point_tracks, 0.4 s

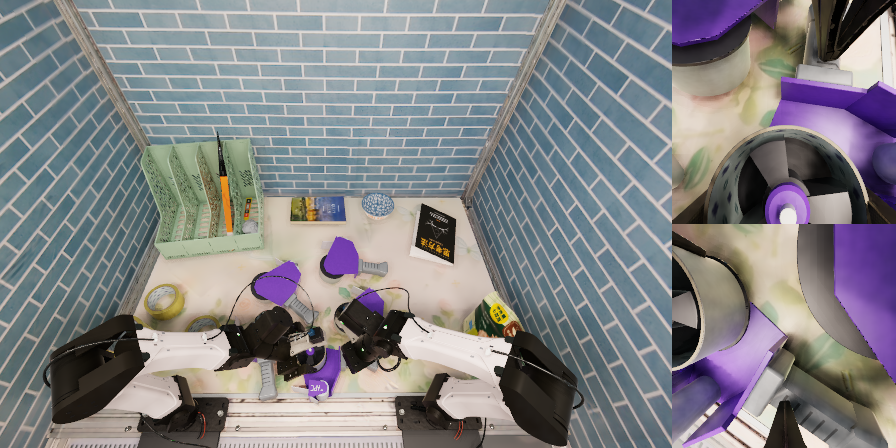R 41 347 796, -32 58 75, 82 -22 53, 0. L -68 341 816, 66 39 64, 19 75 -64, 80. Camera 880, 1 -64 -77
0: (371.1, 345.2, 0.706)
1: (348.9, 360.5, 0.790)
2: (355.1, 357.0, 0.801)
10: (274.3, 347.6, 0.738)
11: (312.8, 373.4, 0.784)
12: (307.7, 335.0, 0.848)

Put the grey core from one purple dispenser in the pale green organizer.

0: (375.4, 349.9, 0.713)
1: (357.1, 366.9, 0.798)
2: (363.3, 363.3, 0.807)
10: (275.9, 342.0, 0.718)
11: (317.2, 364.6, 0.765)
12: (312.3, 329.8, 0.820)
